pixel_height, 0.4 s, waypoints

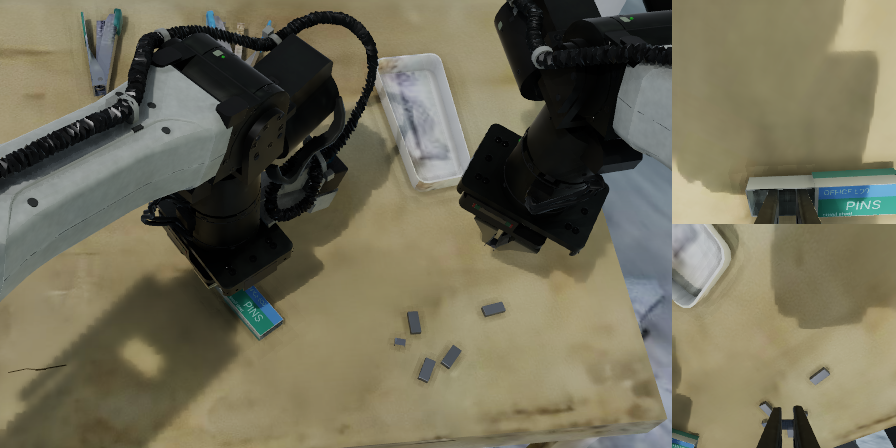R 225 622 371, -3 100 8, 88 6 -46, 8. L 2 688 353, 5 100 2, 62 -2 -78, 11. Camera 703, 12 85 51, 99 -14 0

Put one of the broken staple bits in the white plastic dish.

R467146081509497502496 L212256042502502502499
